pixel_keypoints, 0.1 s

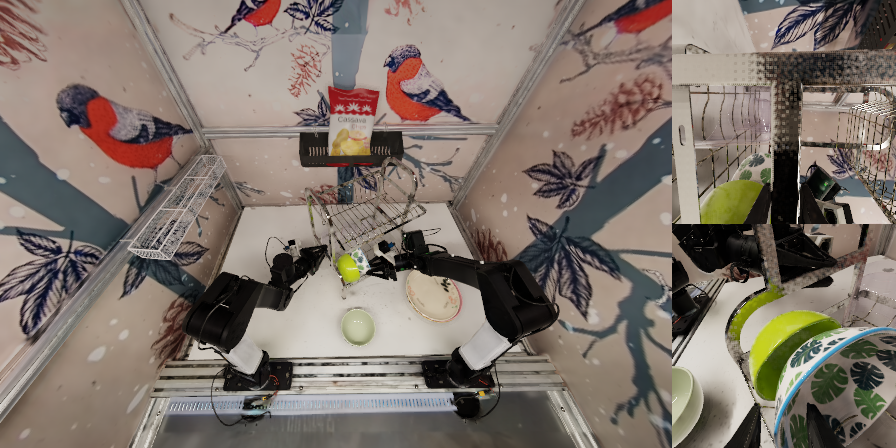R 121 162 747, -94 24 26, 4 -65 75, 30. L -44 96 769, 69 -49 53, 7 -68 -73, 19. Camera 797, -1 -64 -77

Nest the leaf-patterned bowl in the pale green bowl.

R566557500534573506533560495 L463567501488535508488540496
